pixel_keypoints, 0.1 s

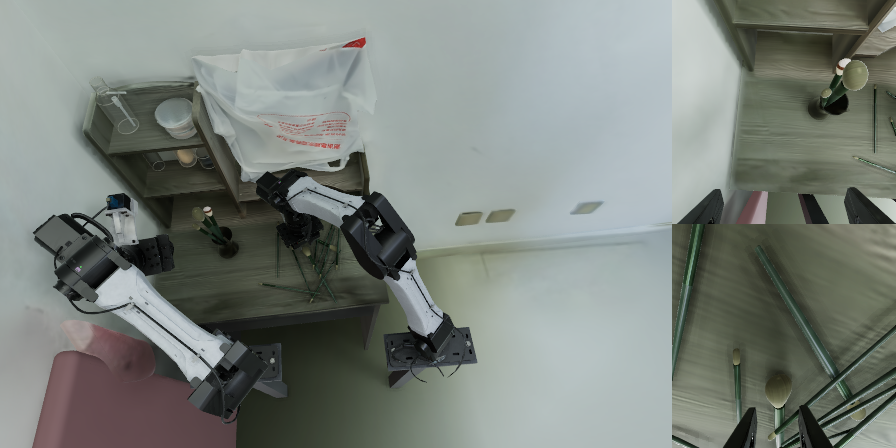R -84 53 1018, 5 52 85, 87 -44 22, 29. L -366 53 762, -8 -11 99, 99 -16 6, 78. Camera 965, -2 -47 -88

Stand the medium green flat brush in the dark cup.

R462500516459542515478528515 L286559500341534500288547500
